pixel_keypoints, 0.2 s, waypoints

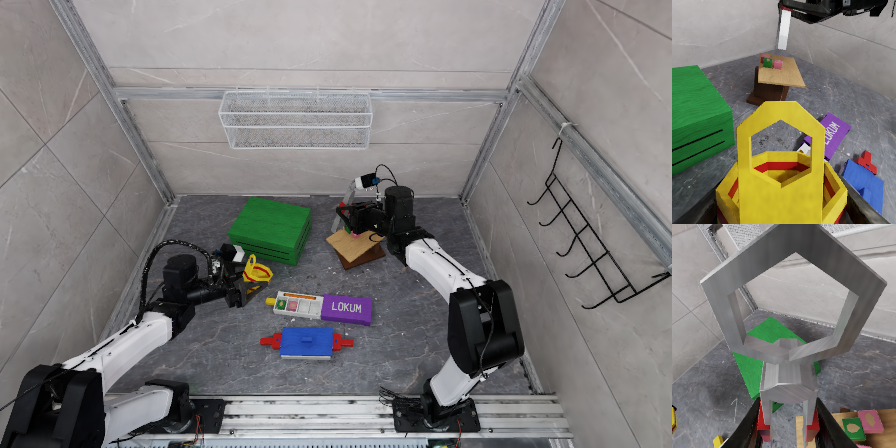R 25 -40 857, -72 -30 63, 69 -25 68, 32. L -204 135 810, 83 -18 54, 54 50 -67, 67. Camera 877, 1 -65 -76

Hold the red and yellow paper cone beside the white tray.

R551498508514482523524474508 L374591498427579488416549478
